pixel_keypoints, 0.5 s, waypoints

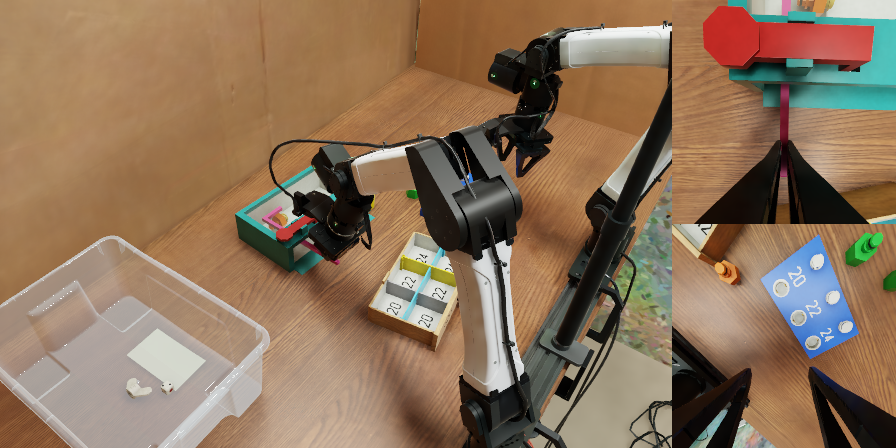R 364 -124 1111, -8 77 63, -33 -62 71, 59. L -14 57 1020, -25 56 79, 65 -51 57, 7. Camera 779, 0 -75 -66

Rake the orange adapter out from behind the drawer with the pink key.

R693333500687428498663395502 L499491509487541505481549509
